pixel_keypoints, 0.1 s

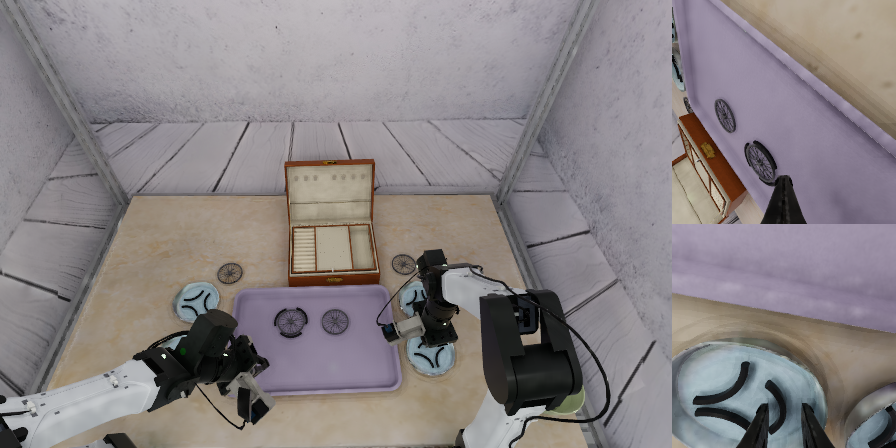R 209 262 903, -1 66 75, -23 -73 64, 25. L -149 288 817, 55 25 80, -66 72 23, 0. Camera 869, 1 -66 -75

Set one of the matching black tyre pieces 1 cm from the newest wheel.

R600637508593688507587666503 L383711500
